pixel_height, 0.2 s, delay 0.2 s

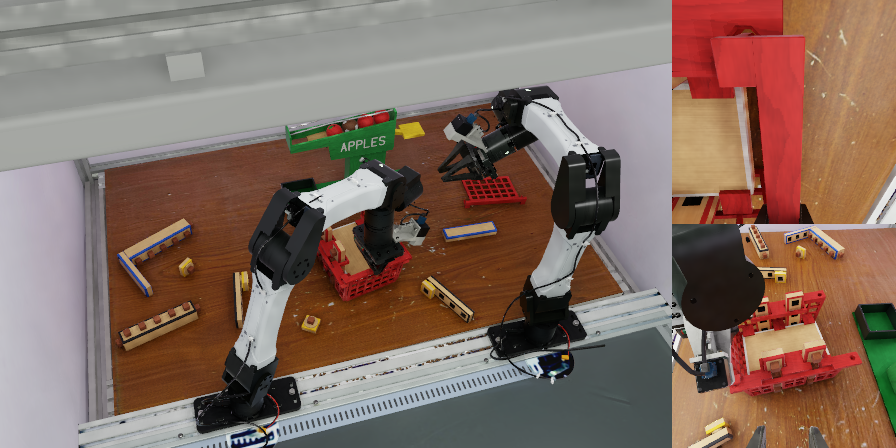R 239 910 972, -85 51 -16, -19 0 98, 24. L 98 1058 838, 2 100 -4, 45 -4 -89, 12. Camera 1164, 1 74 67, 100 -1 0

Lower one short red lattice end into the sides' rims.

R446172254500500500503 L376268104500500500488
